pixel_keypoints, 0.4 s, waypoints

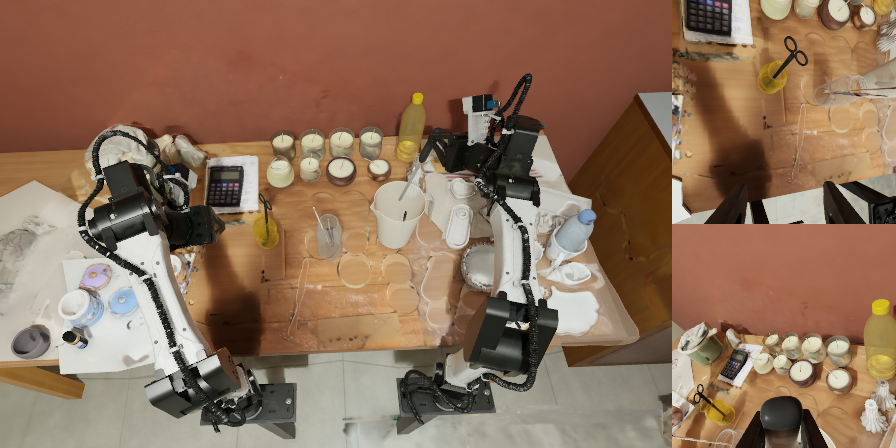R 210 -178 848, -58 -50 64, 80 -20 57, 22. L -247 8 791, 28 1 96, 95 -16 -27, 49. Camera 1000, -2 -52 -85

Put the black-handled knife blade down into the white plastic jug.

R627461608584424605590421589 L332506500390502499358511501
